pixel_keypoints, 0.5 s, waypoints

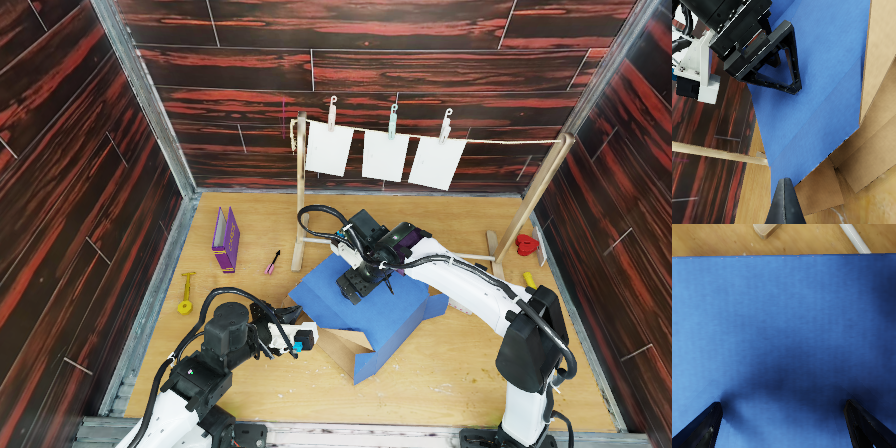R 54 135 833, -23 40 89, 73 -53 43, 91. L -85 183 755, 63 -29 72, 15 96 25, 0. Camera 893, 0 -63 -78

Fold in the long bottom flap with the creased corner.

R542572516511624507545579511 L433664519476642523476625524
